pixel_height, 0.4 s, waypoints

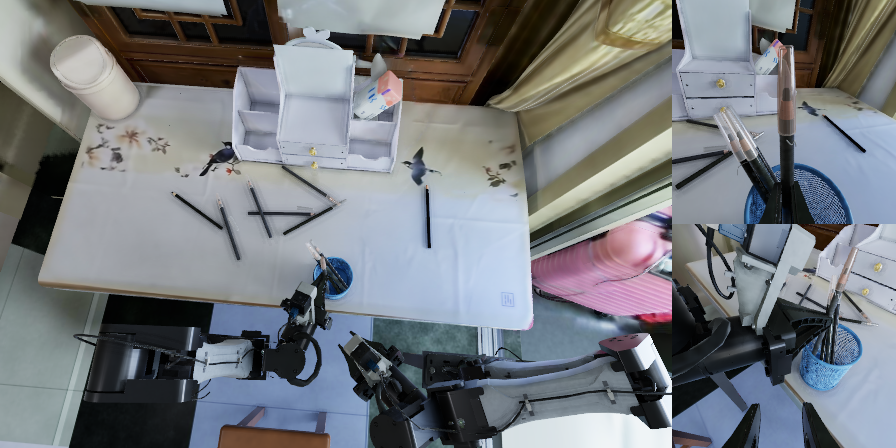R 27 719 -7, -64 42 65, 71 -1 71, 30. L -24 753 118, 40 6 91, 91 -12 -40, 8. Camera 885, 0 95 30, 100 0 0

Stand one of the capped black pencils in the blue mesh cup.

R350343166501501501501 L323279132499500498523
